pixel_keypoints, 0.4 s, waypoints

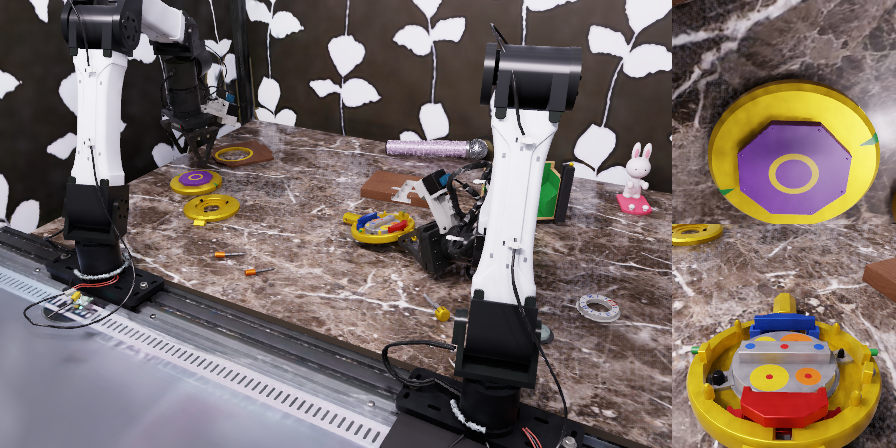R 127 23 979, -62 -8 78, 76 -32 57, 35. L -297 -146 1228, 1 87 49, 64 37 -67, 81. Camera 527, -1 -88 -48

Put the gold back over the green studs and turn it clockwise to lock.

R634533499568526504584514495 L353321511373415509348393512
